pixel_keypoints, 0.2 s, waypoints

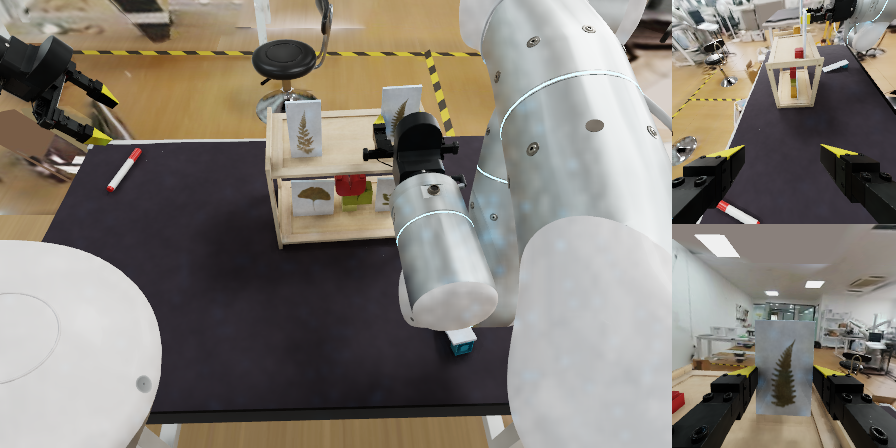R 110 -183 737, -8 -74 67, 100 -8 3, 64. L -402 -187 757, 55 36 75, 14 85 -51, 86. Camera 740, 0 -64 -77

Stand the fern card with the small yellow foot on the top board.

R576420518550354517574351515 L201279500270377498278309502
